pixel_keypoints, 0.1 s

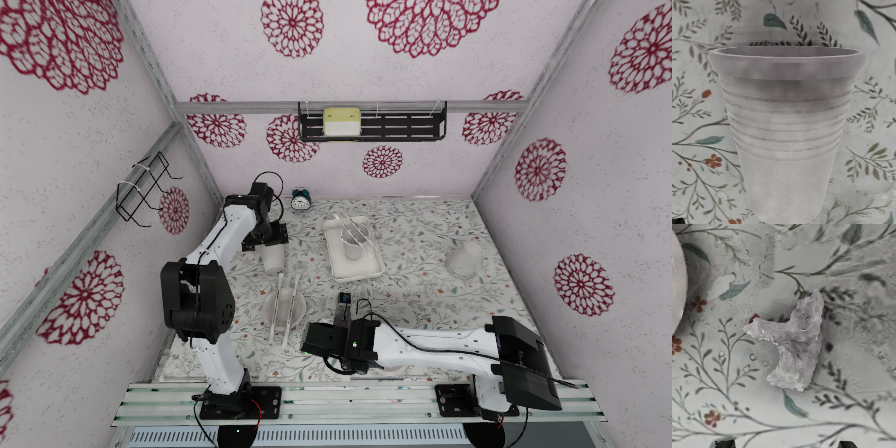R -6 304 674, -20 26 95, 97 17 16, 49. L -220 66 811, -5 44 90, 97 -18 14, 91. Camera 800, 0 -64 -77

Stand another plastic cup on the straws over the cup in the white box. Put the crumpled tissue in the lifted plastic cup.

R509680498485662500513667500 L426510506450530503416540502
